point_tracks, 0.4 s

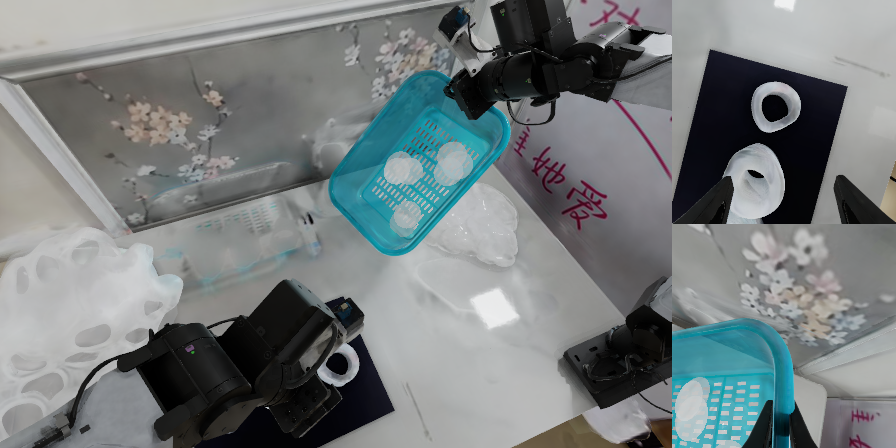R 199 -231 644, -34 -22 92, 75 -66 12, 12. L -34 202 508, 31 34 89, 60 65 -46, 73. Camera 655, 0 -58 -82
0: (505.3, 78.9, 0.534)
1: (445.8, 94.2, 0.642)
2: (459.1, 82.7, 0.646)
10: (269.0, 375.6, 0.402)
11: (331.6, 404.4, 0.486)
12: (292.1, 347.0, 0.529)

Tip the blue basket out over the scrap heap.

0: (554.2, 67.7, 0.519)
1: (490.9, 77.2, 0.628)
2: (499.1, 68.2, 0.627)
10: (269.0, 375.3, 0.402)
11: (331.7, 404.5, 0.486)
12: (291.9, 346.8, 0.530)
